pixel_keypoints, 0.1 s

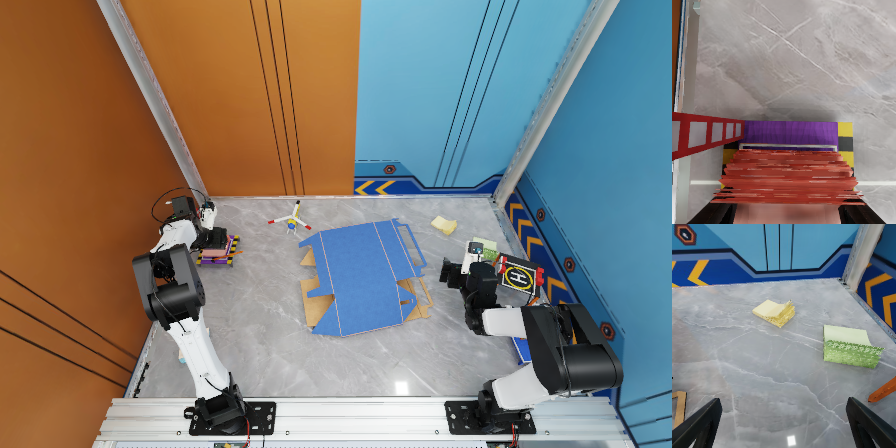R 379 116 936, 15 -45 88, 99 10 -12, 93. L -399 58 1029, 3 19 98, 100 1 -3, 69. Camera 875, -1 -65 -76

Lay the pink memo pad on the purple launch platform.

R634595500 L365521508393529507369529507
